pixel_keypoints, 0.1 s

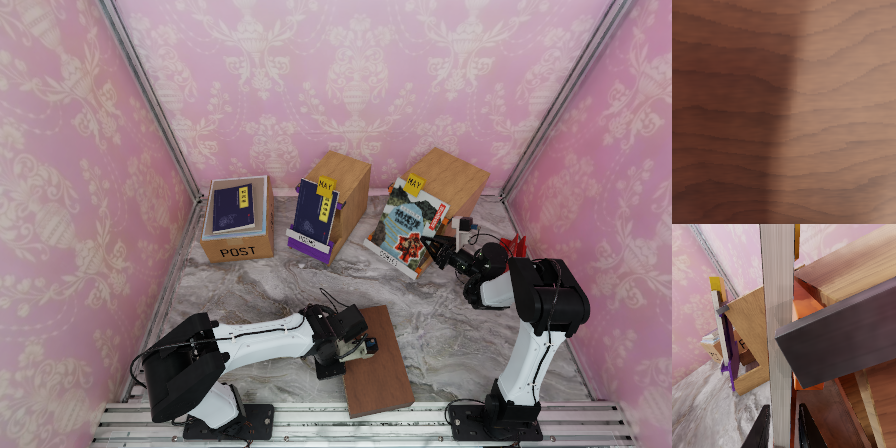R 258 42 930, -74 -52 43, 61 -25 75, 18. L -7 351 813, 14 61 78, 17 76 -63, 12. Camera 885, 0 -63 -77

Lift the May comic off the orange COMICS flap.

R626558502587524510590522496 L475693500484721504482709495
